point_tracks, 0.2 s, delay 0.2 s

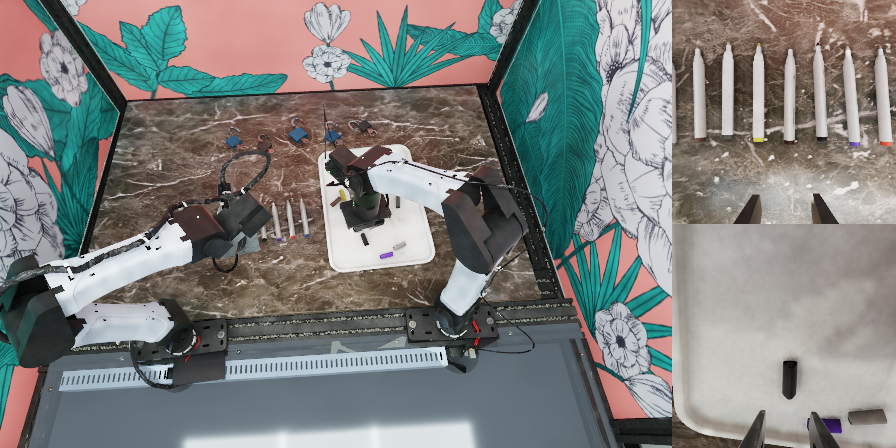R 67 7 927, 2 46 89, 96 -27 12, 26. L -219 30 871, -8 -2 100, 98 -17 8, 30. Camera 888, -2 -47 -88
0: (366.3, 201.7, 0.820)
1: (354.5, 229.7, 0.924)
2: (372.8, 224.5, 0.929)
10: (229.3, 240.7, 0.752)
11: (250.7, 235.3, 0.873)
12: (228.5, 239.2, 0.869)

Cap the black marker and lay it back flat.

0: (366.8, 202.4, 0.819)
1: (355.5, 230.9, 0.922)
2: (373.6, 225.7, 0.928)
10: (229.2, 240.7, 0.752)
11: (250.5, 235.3, 0.873)
12: (228.6, 239.2, 0.869)
